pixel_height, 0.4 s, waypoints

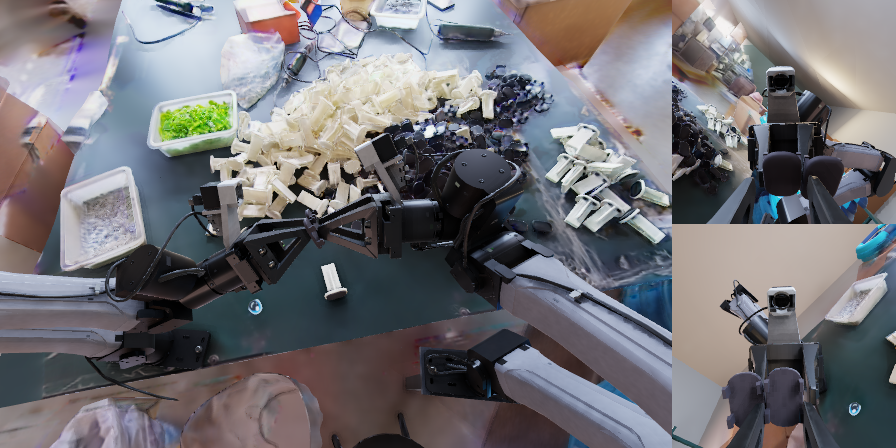R -28 350 192, -100 0 -4, -3 70 71, 29. L -61 354 189, 89 -31 33, 4 -67 -74, 39. Camera 628, -4 87 49, 100 5 0

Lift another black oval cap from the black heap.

R331228274500500499493 L303229274500499500499
